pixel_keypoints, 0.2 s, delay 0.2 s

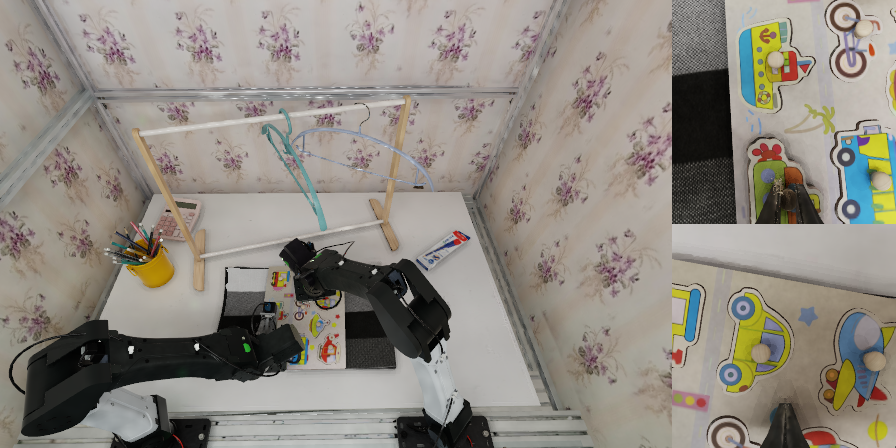R -61 185 956, -9 34 94, 98 -14 14, 0. L -157 304 844, 2 19 98, 100 5 -3, 12. Camera 875, 1 -65 -76

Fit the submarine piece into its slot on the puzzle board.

R480592508477605506484604506 L424701505439688505431687504
